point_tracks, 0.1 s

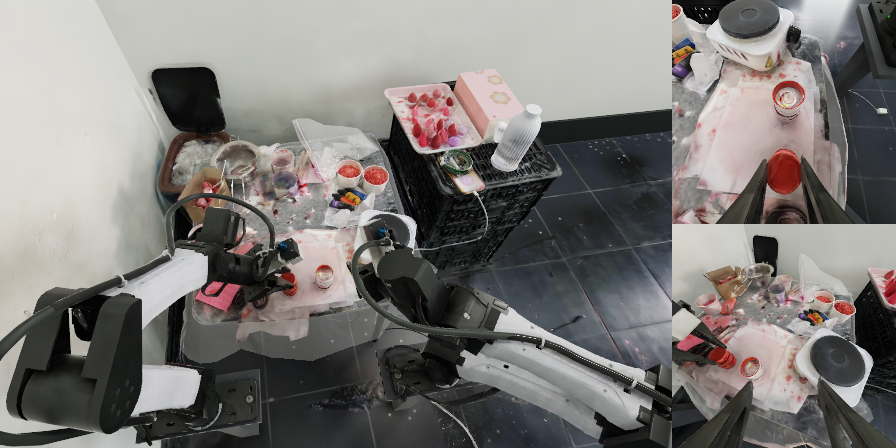R 57 67 712, -42 -35 84, 87 -41 27, 63. L -104 115 777, 68 25 69, 24 81 -53, 31. Camera 775, 0 -54 -84
0: (400.8, 289.5, 0.612)
1: (347.1, 268.0, 0.701)
2: (383.5, 249.3, 0.723)
10: (237.8, 269.1, 0.695)
11: (288.9, 289.1, 0.764)
12: (284.8, 267.7, 0.791)

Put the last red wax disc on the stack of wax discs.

0: (400.8, 289.4, 0.612)
1: (347.3, 267.8, 0.701)
2: (383.3, 249.3, 0.723)
10: (238.3, 270.3, 0.700)
11: (288.7, 289.2, 0.771)
12: (285.1, 270.6, 0.795)
